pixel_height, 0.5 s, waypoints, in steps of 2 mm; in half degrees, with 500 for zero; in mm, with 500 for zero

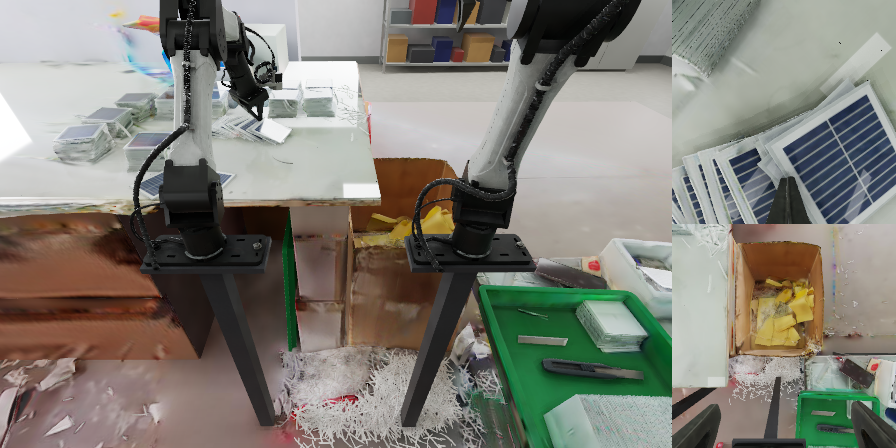R 273 101 686, 0 88 47, 100 -1 2, 92. L -229 374 941, 16 95 27, 70 8 -71, 0. Camera 1205, 0 64 77, 100 0 0

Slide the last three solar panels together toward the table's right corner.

R487024552500500500501 L264121408503500496500
